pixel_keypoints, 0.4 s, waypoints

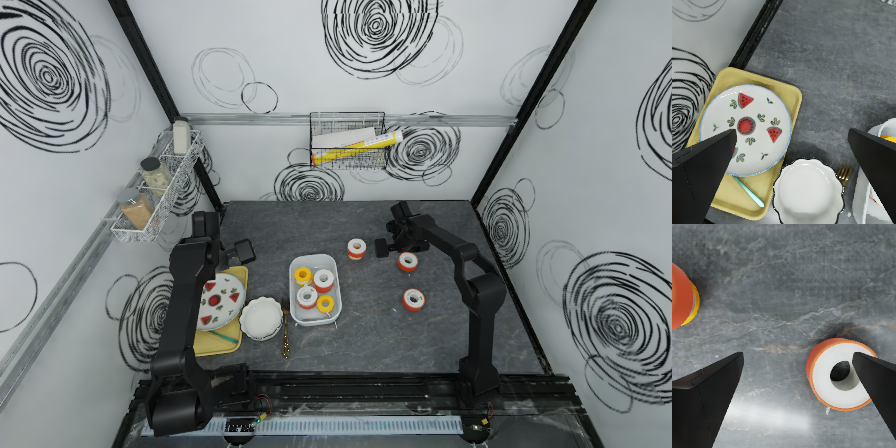R 219 102 1003, -7 40 91, 98 -12 13, 85. L -316 109 765, -21 18 96, 91 -32 26, 85. Camera 896, 0 -64 -77

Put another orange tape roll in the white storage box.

R583530501559547506590547494 L378555500405549499370568501
